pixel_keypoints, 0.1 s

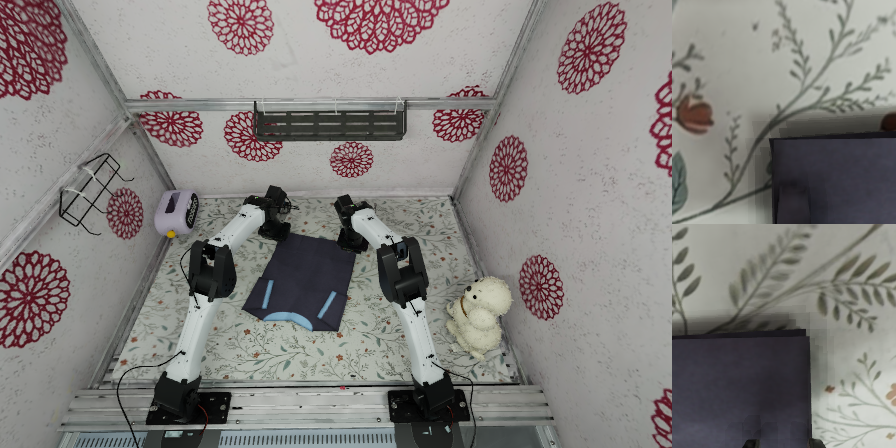R 61 95 1032, 4 51 86, 96 22 -17, 21. L -207 53 1077, 7 43 90, 96 21 -17, 11. Camera 875, 0 -65 -76

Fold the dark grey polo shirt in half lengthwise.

R517522520513545515521548516 L436501500447523501442521499
